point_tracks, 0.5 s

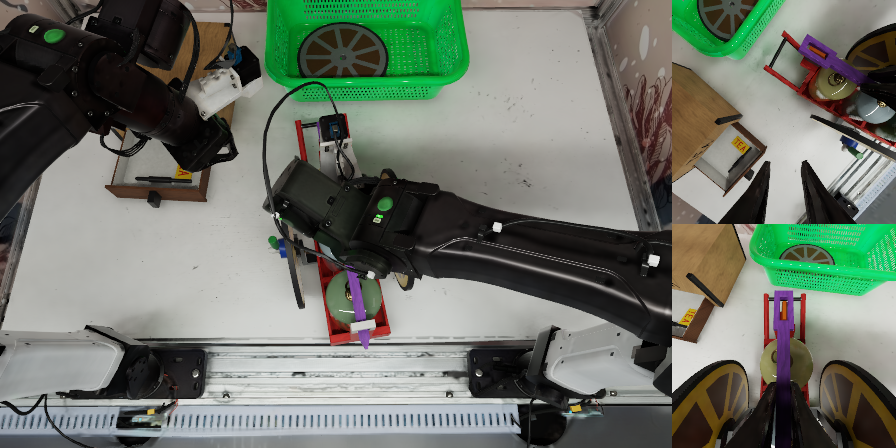R 2 -51 604, -11 -36 93, 99 -16 6, 13. L -156 -107 563, 28 11 95, 63 72 -27, 29. Camera 700, 0 -34 -94
0: (348.9, 217.4, 0.492)
1: (326.0, 191.2, 0.603)
2: (348.4, 187.7, 0.605)
10: (161.5, 112.6, 0.448)
11: (231.8, 157.6, 0.556)
12: (211.5, 133.3, 0.569)

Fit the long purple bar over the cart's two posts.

0: (349.2, 221.2, 0.500)
1: (332.1, 195.5, 0.612)
2: (345.4, 193.3, 0.613)
10: (161.5, 112.4, 0.448)
11: (232.2, 157.7, 0.555)
12: (211.7, 133.1, 0.569)
